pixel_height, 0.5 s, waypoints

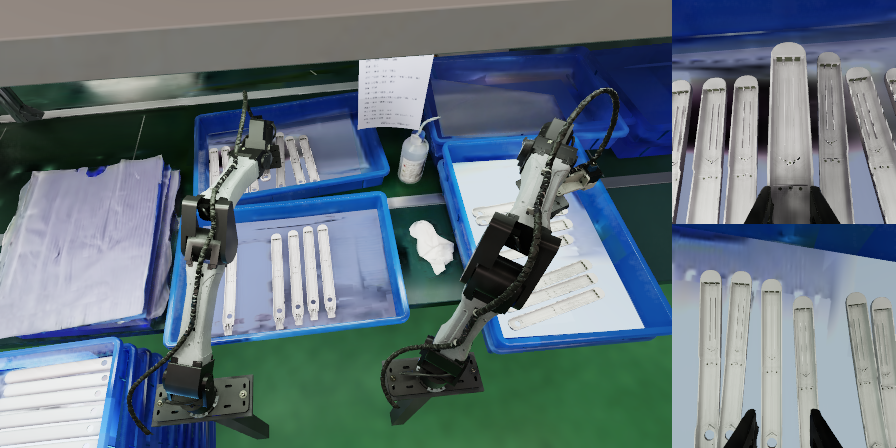R 454 728 504, 48 87 9, 21 -1 -98, 34. L -232 862 803, -12 70 70, 99 3 15, 25. Camera 939, -2 84 55, 100 2 0

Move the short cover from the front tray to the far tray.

R544210210500498500501 L264159062500502498489
